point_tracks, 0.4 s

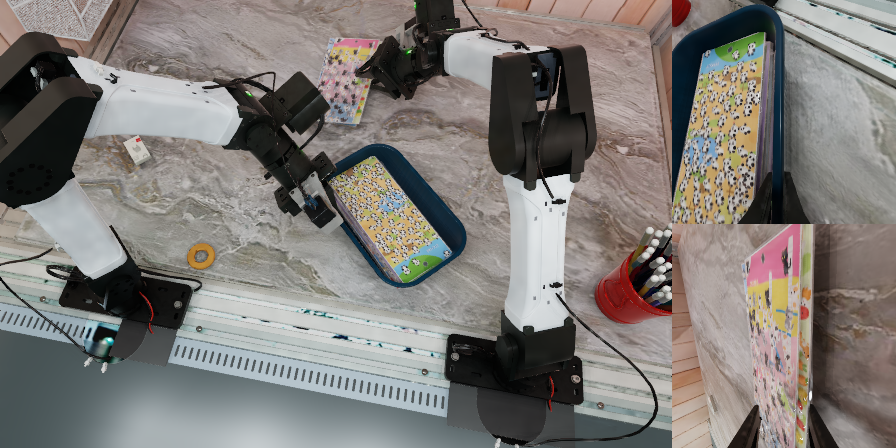R 60 -282 892, -65 -5 76, 66 47 59, 33. L 1 -12 738, 60 64 48, -77 63 11, 7. Camera 725, 0 -42 -91
0: (415.7, 64.2, 0.801)
1: (358.6, 68.6, 0.876)
2: (375.5, 86.6, 0.907)
10: (287.7, 163.5, 0.680)
11: (329.7, 221.9, 0.740)
12: (343.0, 211.0, 0.737)

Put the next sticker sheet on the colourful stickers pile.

0: (433.3, 52.5, 0.729)
1: (369.0, 65.8, 0.808)
2: (394.2, 82.8, 0.843)
10: (287.4, 162.5, 0.685)
11: (331.1, 216.8, 0.749)
12: (340.4, 208.7, 0.747)
